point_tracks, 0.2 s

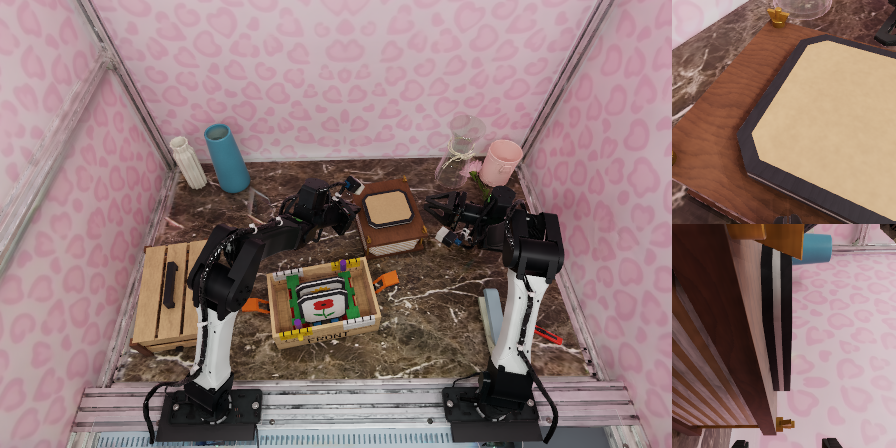R 259 -57 1055, -95 -26 20, -2 -56 -83, 34. L 55 -39 1035, 72 -17 67, 58 68 -45, 3. Camera 940, -2 -55 -83
0: (473.5, 214.6, 1.031)
1: (427.8, 209.3, 1.077)
2: (431.4, 197.7, 1.033)
10: (323.5, 216.5, 0.954)
11: (358.8, 212.5, 1.030)
12: (353.7, 207.0, 1.040)

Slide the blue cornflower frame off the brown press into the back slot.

0: (469.7, 215.0, 1.034)
1: (424.2, 209.7, 1.080)
2: (427.7, 198.1, 1.035)
10: (323.9, 216.6, 0.959)
11: (360.1, 215.5, 1.032)
12: (355.6, 209.7, 1.043)
